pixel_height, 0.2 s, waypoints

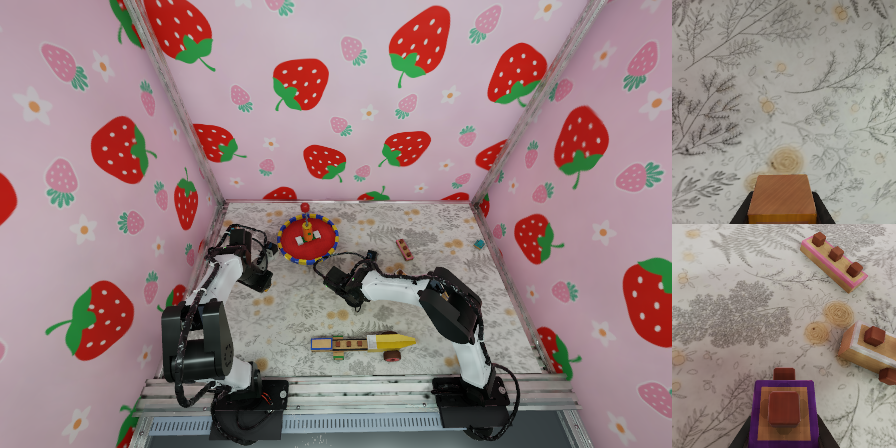R 137 842 450, 39 63 67, 91 -15 -40, 31. L -219 809 411, 18 96 22, 89 -6 -46, 31. Camera 904, 1 78 63, 100 -2 0

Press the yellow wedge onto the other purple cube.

R371275085491483508469 L271275140495492486469
